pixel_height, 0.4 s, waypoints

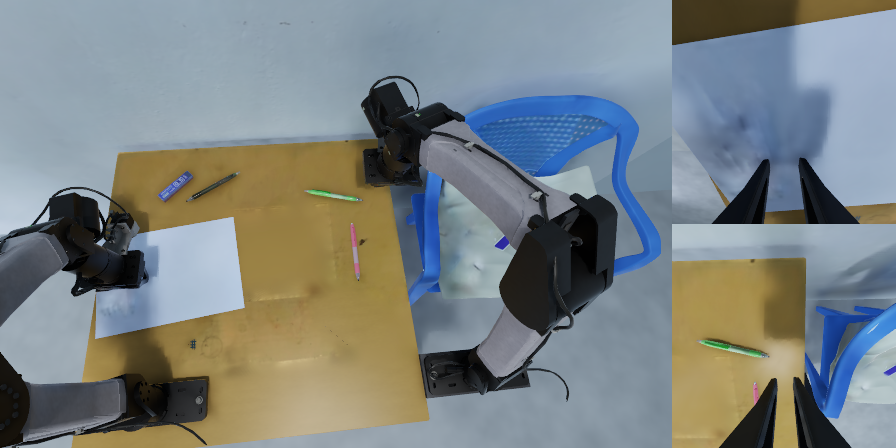R 128 624 351, -1 97 26, 100 -1 9, 19. L -387 718 148, 1 100 1, 100 -1 9, 32. Camera 729, 4 93 36, 100 -5 0

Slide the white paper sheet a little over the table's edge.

R383176105500500500501 L128281006498509501499
